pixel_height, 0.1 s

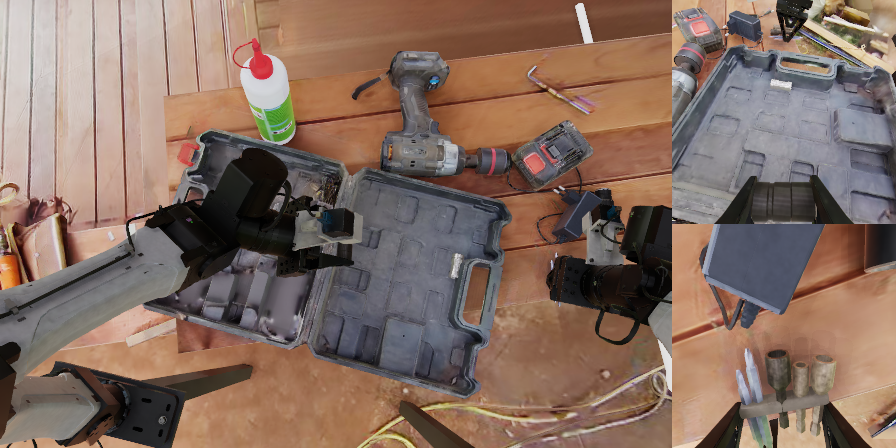R 372 743 98, 2 99 17, 98 1 -20, 57. L 15 656 136, 83 55 -6, -7 -2 -100, 38. Camera 769, 0 97 25, 100 0 0

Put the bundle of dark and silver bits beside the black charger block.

R578275033503502497485 L365256140500509484485
